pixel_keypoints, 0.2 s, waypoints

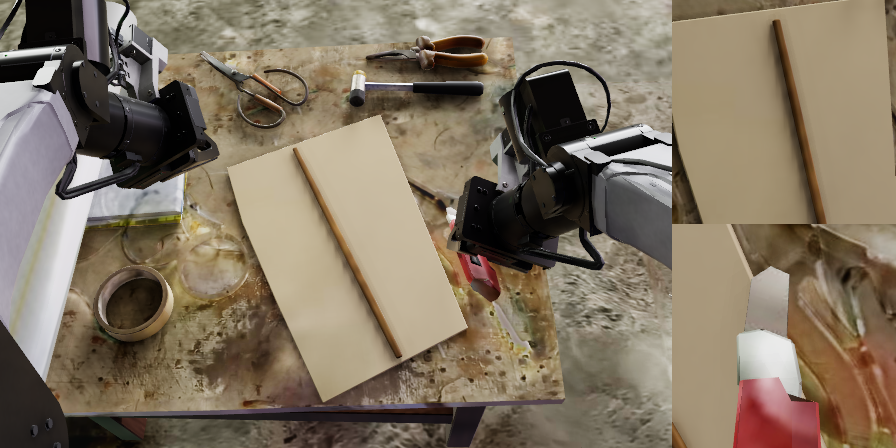R 144 21 722, -30 26 92, 93 31 22, 32. L -133 -77 693, 46 5 89, 83 -39 -40, 0. Camera 720, -8 -51 -86

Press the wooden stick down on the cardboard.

R696473491629484506646486497 L288355499383378497368390498
